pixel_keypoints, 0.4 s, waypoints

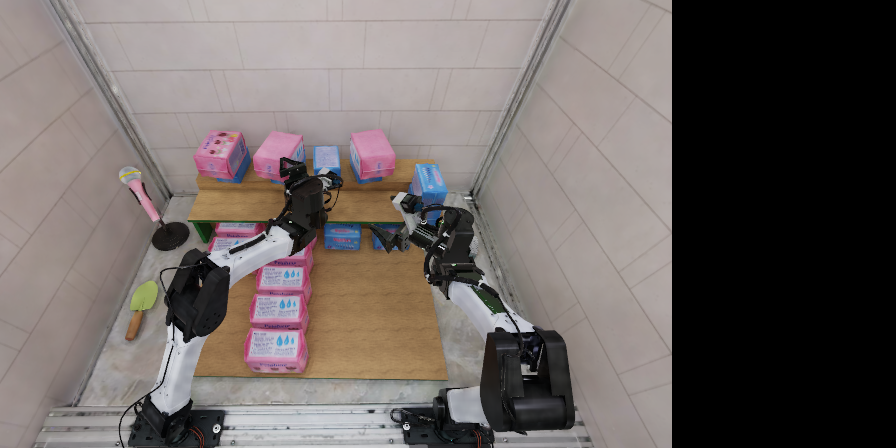R 117 -25 769, -75 -48 46, -64 71 -30, 92. L -136 -135 864, -48 -68 56, 0 -64 -77, 92. Camera 860, -1 -64 -77

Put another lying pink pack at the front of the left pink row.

R591521500562460501533511498 L465459523445392522451442525
